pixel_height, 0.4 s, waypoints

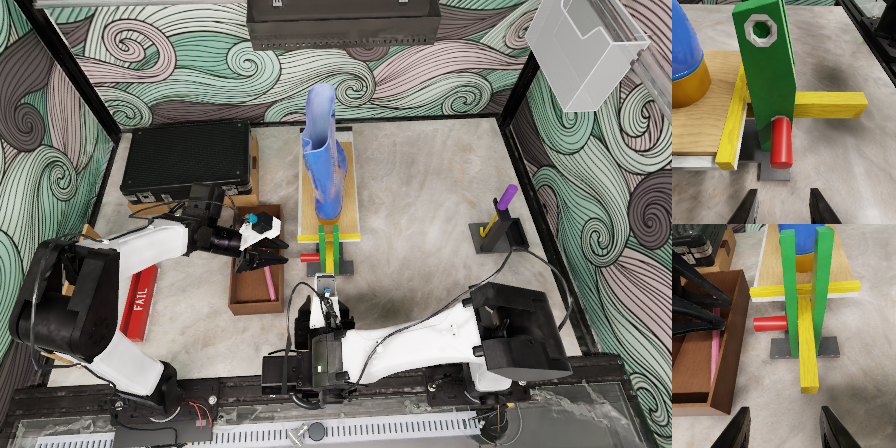R -32 719 268, -9 48 87, 99 9 6, 43. L -118 744 385, 89 46 2, 3 -1 -100, 31. Camera 853, 0 85 52, 100 1 0

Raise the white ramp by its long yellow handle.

R332302110502502489499 L282253109500500500499
